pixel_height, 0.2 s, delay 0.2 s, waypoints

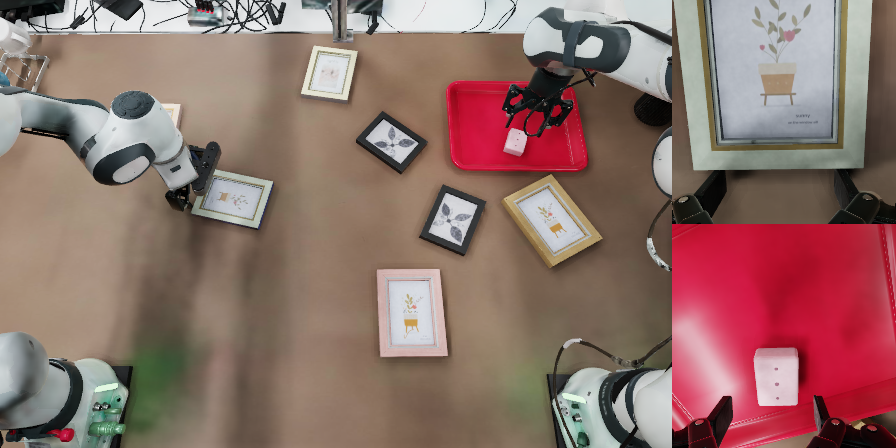R 436 906 601, -10 96 -26, 93 0 -36, 71. L -377 965 472, 0 100 0, -23 0 -97, 89. Camera 973, -2 93 37, 100 3 0

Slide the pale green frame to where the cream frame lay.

R524129067500500500501 L224191008500513500500
